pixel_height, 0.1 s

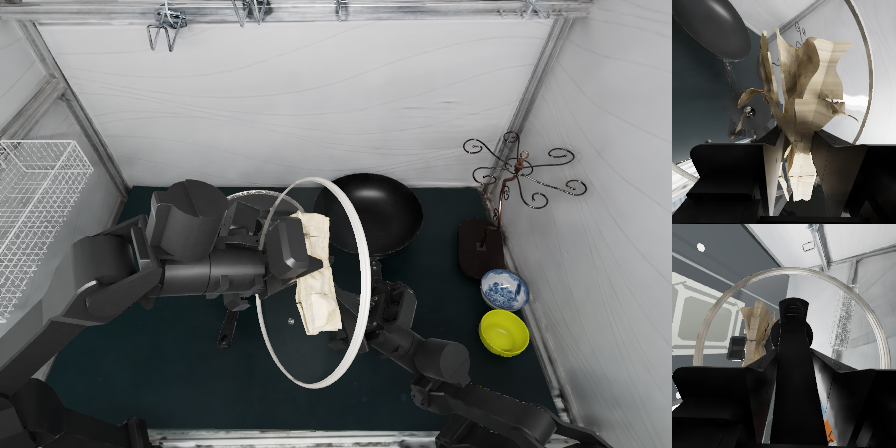R -2 531 301, -77 -58 27, -55 82 17, 26. L -34 439 294, 80 49 34, 56 -82 -15, 19. Camera 890, 0 76 65, 100 0 0

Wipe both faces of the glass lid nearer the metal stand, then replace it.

R335296361500500500474 L305269450500500501481
